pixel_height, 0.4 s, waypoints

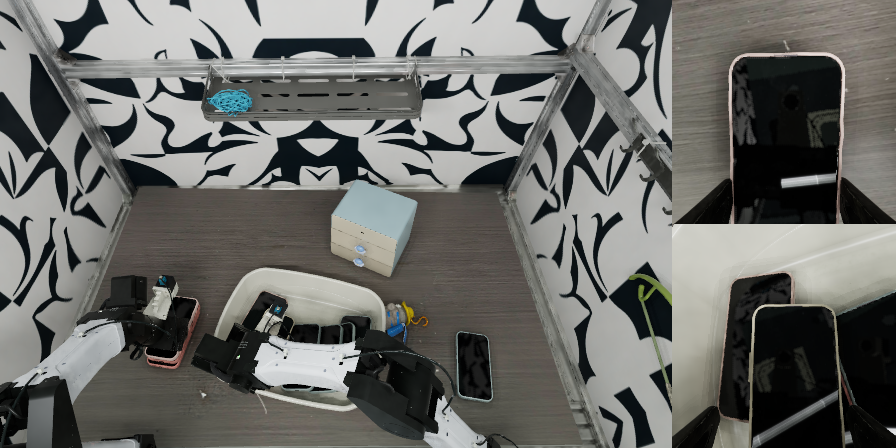R -157 847 339, -3 79 61, 90 29 -33, 89. L -375 864 373, 2 93 36, 99 3 -13, 75. Camera 910, 0 78 62, 100 0 0

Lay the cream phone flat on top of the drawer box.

R266348041498500494501 L168332047500500500459
